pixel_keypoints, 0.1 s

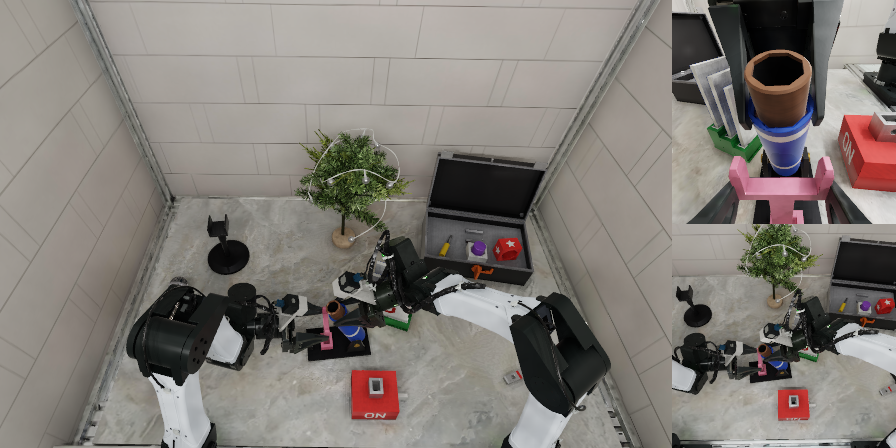R 5 192 848, -88 39 28, 13 76 -64, 43. L -31 224 882, 99 0 17, 11 79 -61, 62. Camera 922, 1 -65 -76

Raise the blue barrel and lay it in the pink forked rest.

R553606502500616500504651505 L433656508488674513486633504
